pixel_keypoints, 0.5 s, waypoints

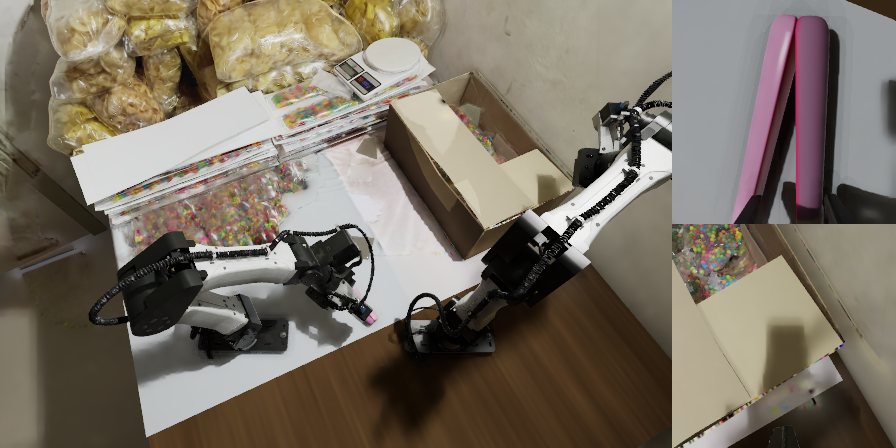R 478 -100 746, 6 -5 100, 99 8 -6, 0. L 17 166 897, 37 46 81, -63 77 -14, 32. Camera 896, -1 -48 -88

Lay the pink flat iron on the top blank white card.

R786415500 L485583513497620513509598513
